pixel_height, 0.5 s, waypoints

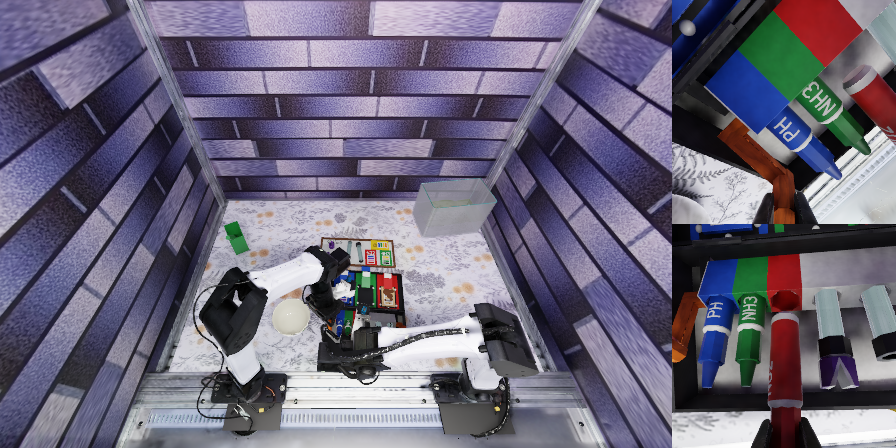R 59 801 231, -1 90 43, 99 7 -13, 16. L -19 806 301, 16 93 -32, 65 -34 -67, 14. Camera 886, 0 76 65, 100 0 0

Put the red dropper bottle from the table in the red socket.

R357344083501500500484 L329321080500500500486
